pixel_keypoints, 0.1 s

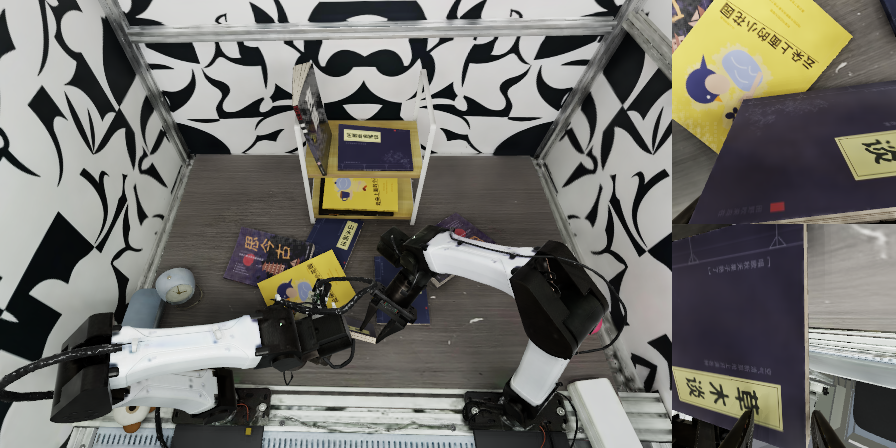R 76 227 779, -55 81 19, 81 58 -11, 35. L -61 225 783, 6 10 99, 92 37 -9, 82. Camera 873, -2 -57 -82

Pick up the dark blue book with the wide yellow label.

R565586498517637485540665488 L464683496499667496453635496
